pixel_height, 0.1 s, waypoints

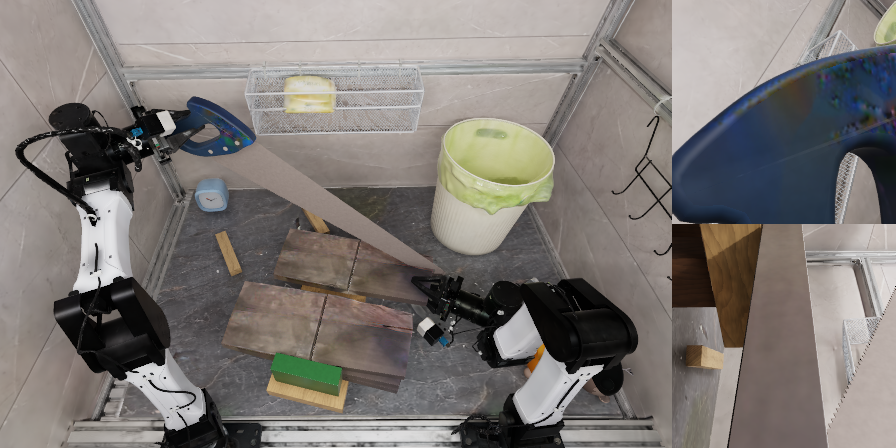R 171 727 427, -88 0 48, 1 -100 1, 19. L -274 394 586, 84 -4 54, 37 76 -53, 27. Camera 876, -1 77 64, 100 2 0

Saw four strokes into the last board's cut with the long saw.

R417284149499501500481 L229138446501501502473
